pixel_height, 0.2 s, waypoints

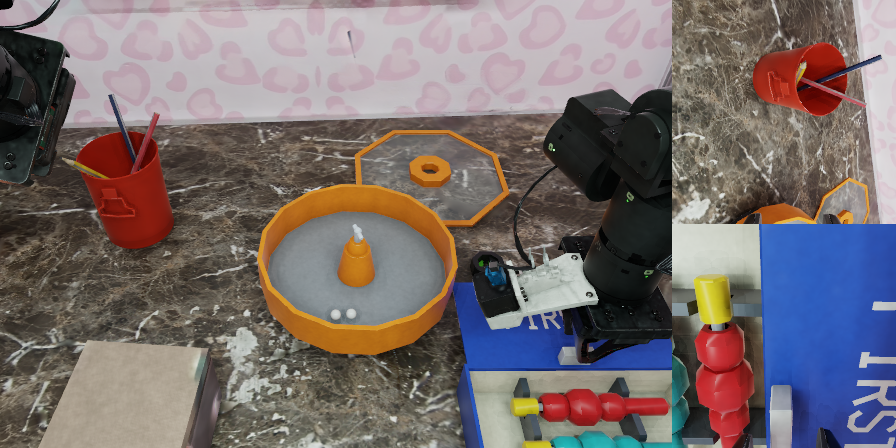R 234 456 314, 0 100 1, -1 -1 100, 31. L -237 279 384, -13 78 61, 19 -58 79, 27. Camera 543, 0 70 71, 100 0 0

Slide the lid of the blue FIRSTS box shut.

R579348071499500500501 L043138264500500500501
